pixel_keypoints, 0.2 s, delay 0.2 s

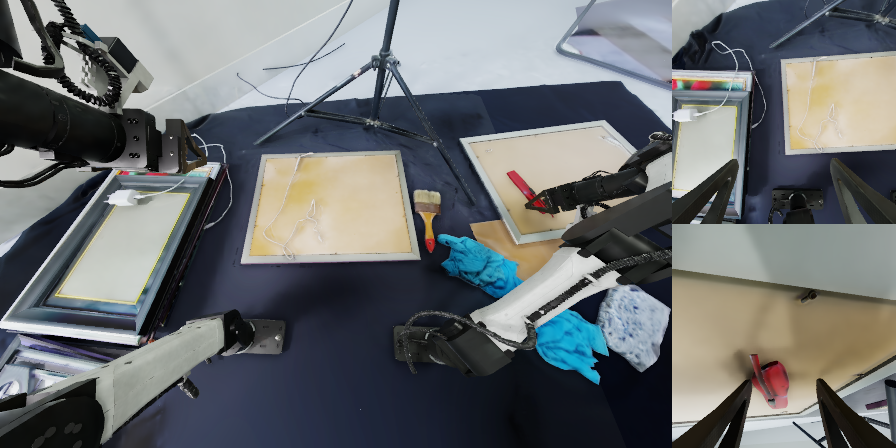R 603 -62 580, -14 15 98, -95 25 -17, 65. L -264 -105 310, 3 -8 100, 100 3 -3, 94. Camera 543, -2 -41 -91

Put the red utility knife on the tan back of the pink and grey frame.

R760451505715463501693473511
